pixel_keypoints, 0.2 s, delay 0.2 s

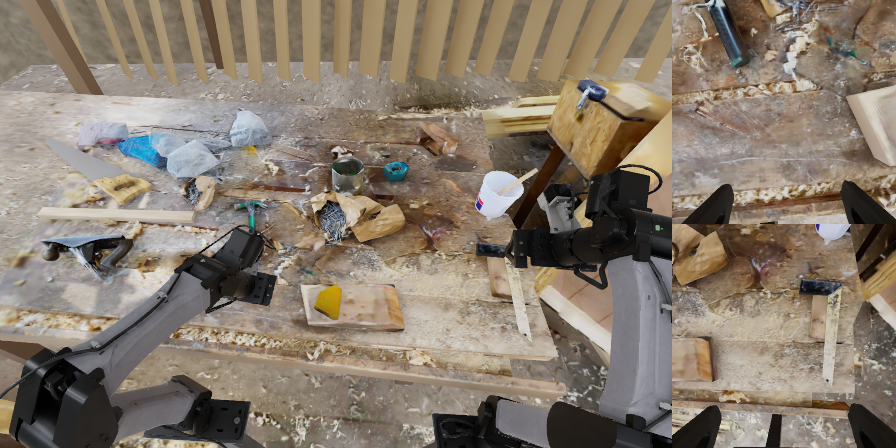R 383 55 641, -1 16 99, 100 6 0, 92. L -197 153 794, 5 26 97, 98 16 -9, 78. Camera 852, 2 -62 -78

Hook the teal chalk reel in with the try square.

R741534500 L389588503431598499391582508
